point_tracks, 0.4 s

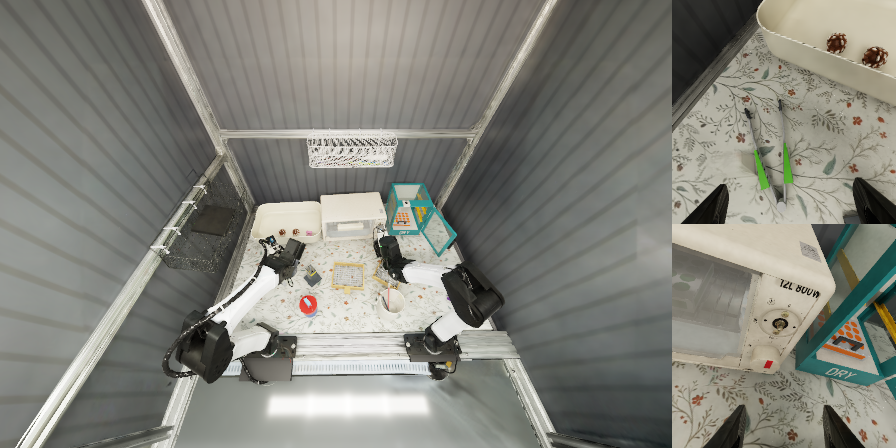R 225 67 911, 10 -46 88, 93 -28 -25, 53. L -239 154 815, -44 2 90, 82 -40 41, 80. Camera 882, -1 -63 -77
0: (388.0, 253.8, 0.805)
1: (376.8, 240.5, 0.920)
2: (392.2, 236.4, 0.902)
10: (284.5, 266.0, 0.708)
11: (289.5, 255.4, 0.836)
12: (267.0, 266.9, 0.795)

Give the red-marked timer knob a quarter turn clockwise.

0: (383.1, 251.7, 0.826)
1: (374.0, 239.9, 0.944)
2: (388.9, 235.2, 0.922)
10: (279.9, 272.6, 0.746)
11: (280.6, 257.4, 0.866)
12: (260.4, 271.8, 0.822)
